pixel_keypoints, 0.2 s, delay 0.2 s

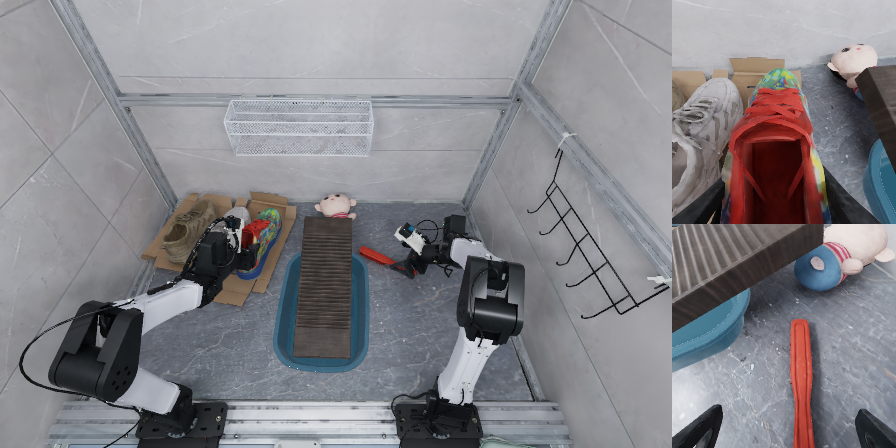R 196 97 970, -70 10 71, 49 -66 58, 94. L -263 62 931, 19 -34 92, 98 14 -15, 63. Camera 899, 1 -65 -76

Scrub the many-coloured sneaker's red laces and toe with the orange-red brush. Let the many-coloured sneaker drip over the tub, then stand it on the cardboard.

R599545500555569497571526503 L389554508417521500404517494
